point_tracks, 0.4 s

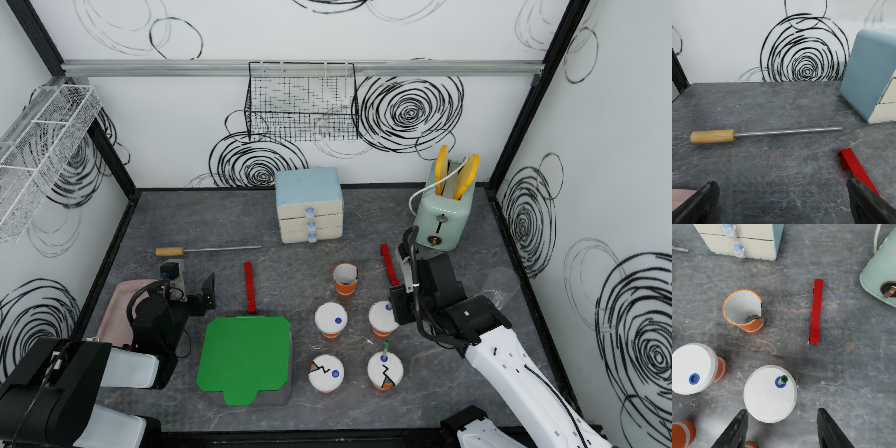R 138 146 800, -22 1 98, 95 -20 22, 46. L -343 128 910, 3 -62 78, 100 2 -2, 90. Camera 895, 1 -63 -77
0: (429.0, 305.4, 0.683)
1: (387.9, 298.1, 0.793)
2: (416.9, 290.5, 0.807)
10: (172.3, 319.5, 0.816)
11: (213.7, 278.7, 0.909)
12: (167.5, 277.5, 0.911)

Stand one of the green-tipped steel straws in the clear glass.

0: (425.8, 310.5, 0.685)
1: (385.4, 303.8, 0.795)
2: (414.2, 296.3, 0.809)
